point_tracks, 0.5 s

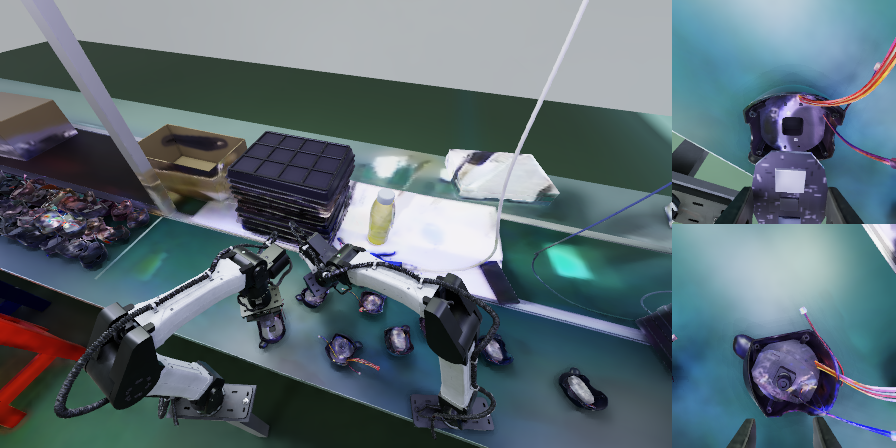R -58 181 806, -31 38 87, 78 -42 47, 32. L -197 255 743, -2 69 72, 94 -23 25, 40. Camera 831, 2 -68 -73
0: (328.3, 274.6, 0.702)
1: (310.0, 287.7, 0.794)
2: (323.8, 278.7, 0.818)
10: (257.9, 293.2, 0.656)
11: (276.7, 311.2, 0.751)
12: (255.1, 318.0, 0.735)

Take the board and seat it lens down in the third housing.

0: (328.3, 277.3, 0.705)
1: (312.6, 290.9, 0.799)
2: (326.2, 281.7, 0.821)
10: (257.9, 293.2, 0.656)
11: (274.8, 311.8, 0.749)
12: (257.1, 317.4, 0.737)
